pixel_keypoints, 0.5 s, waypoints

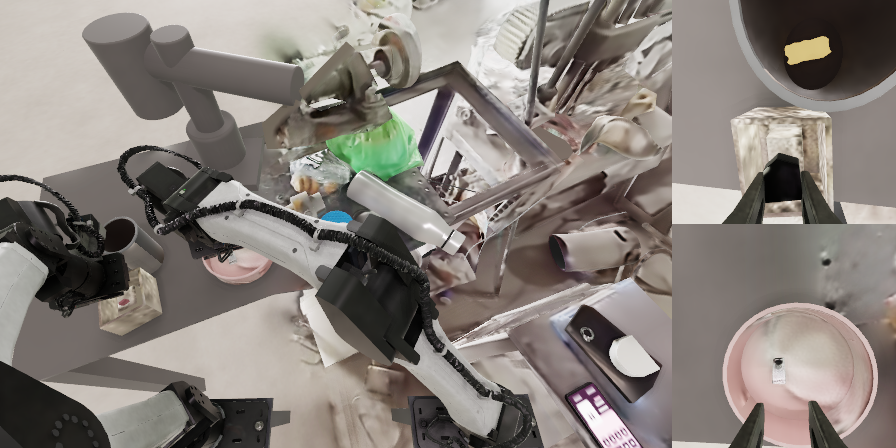R -219 34 602, -19 22 96, 93 -28 24, 32. L -411 116 553, -21 32 92, 92 -25 29, 25. Camera 623, -1 -53 -85

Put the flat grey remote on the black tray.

R376513518378531519400522514 L240577499291588498267597501
